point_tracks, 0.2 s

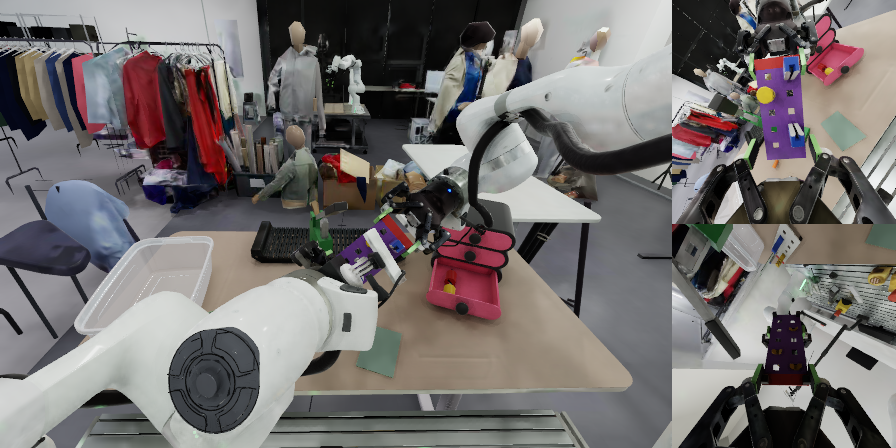R 101 23 551, -73 50 -46, 62 77 -15, 71. L 13 89 534, 28 -5 96, 62 77 -14, 84. Camera 589, 2 -86 -50
0: (430.4, 205.6, 0.607)
1: (375.8, 217.3, 0.558)
2: (407.7, 255.9, 0.545)
10: (320.7, 292.7, 0.419)
11: (361.7, 298.0, 0.527)
12: (325.2, 251.4, 0.541)

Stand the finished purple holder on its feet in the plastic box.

0: (430.4, 205.6, 0.607)
1: (382.8, 225.8, 0.555)
2: (400.5, 247.1, 0.548)
10: (322.8, 292.6, 0.426)
11: (363.2, 297.9, 0.533)
12: (327.1, 251.8, 0.548)
